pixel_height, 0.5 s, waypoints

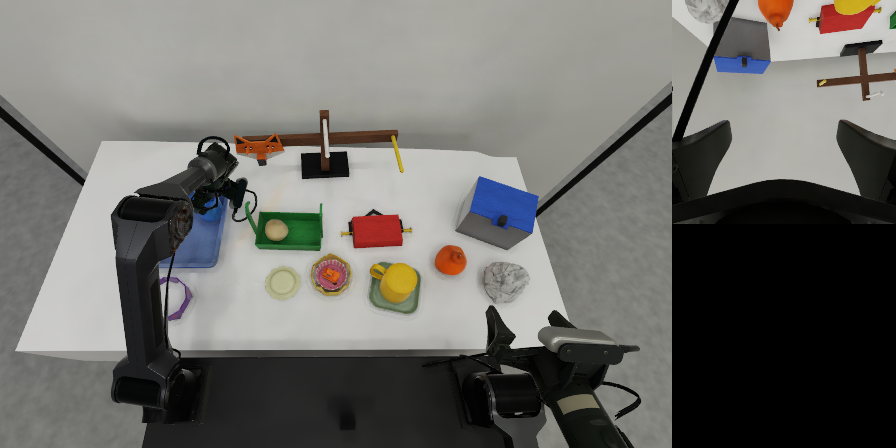R 317 536 107, 2 45 89, -100 -7 6, 99. L -354 782 483, -49 86 13, 27 1 96, 86. Camera 859, 2 89 46, 100 -2 0

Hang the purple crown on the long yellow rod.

R525317323500500500500 L187196127502482498483
